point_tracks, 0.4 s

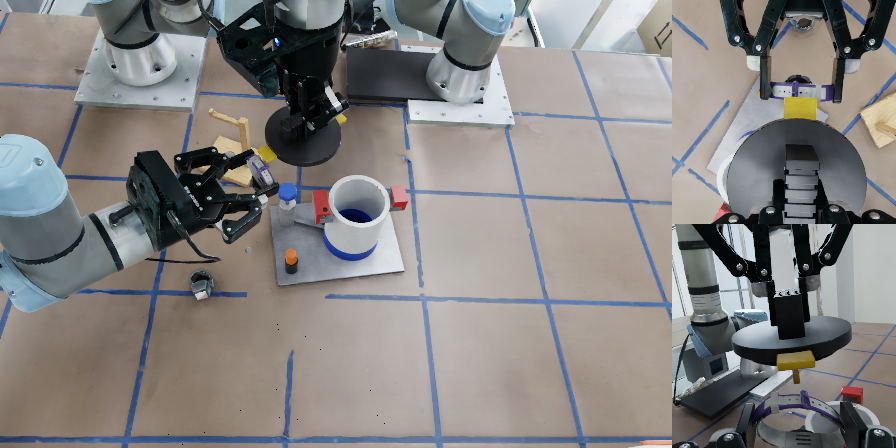R -106 -72 659, 76 -43 48, 59 76 -26, 60. L -44 -136 629, -9 49 87, -65 -69 32, 21. Camera 811, 9 -49 -87
0: (182.0, 208.0, 0.601)
1: (245.4, 152.5, 0.669)
2: (276.7, 194.1, 0.648)
10: (306.3, 50.3, 0.525)
11: (293.9, 113.6, 0.636)
12: (313.2, 132.5, 0.623)

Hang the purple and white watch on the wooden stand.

0: (141.3, 160.9, 0.664)
1: (214.6, 130.0, 0.727)
2: (226.0, 149.1, 0.714)
10: (306.2, 50.3, 0.525)
11: (298.7, 118.4, 0.632)
12: (308.1, 127.6, 0.626)
